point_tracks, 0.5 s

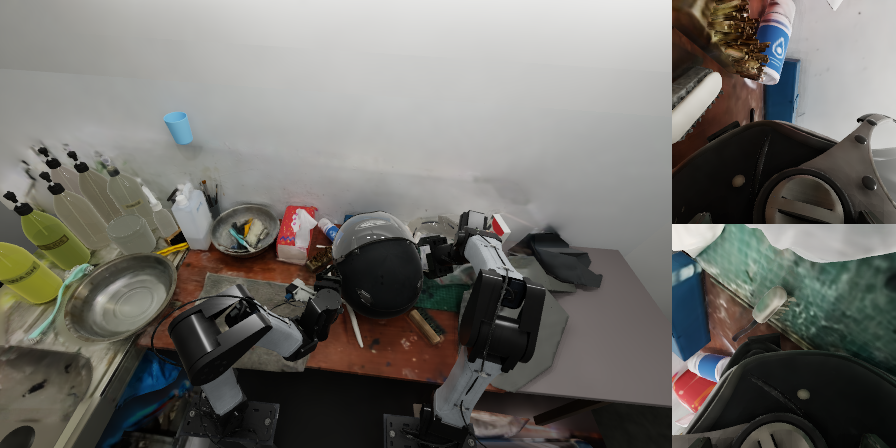R 248 104 888, -47 20 86, 16 98 -14, 71. L -6 153 843, 21 -51 83, -2 -85 -52, 71. Camera 837, 3 -68 -73
0: (451.5, 254.4, 0.785)
1: (416.2, 244.0, 0.895)
2: (422.3, 274.1, 0.882)
10: (323.6, 310.1, 0.743)
11: (333.5, 265.5, 0.819)
12: (334.1, 290.0, 0.867)

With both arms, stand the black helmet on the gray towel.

0: (449.0, 252.3, 0.778)
1: (415.0, 252.5, 0.882)
2: (416.6, 260.4, 0.879)
10: (326.8, 307.2, 0.740)
11: (338.5, 271.9, 0.831)
12: (338.6, 278.1, 0.844)
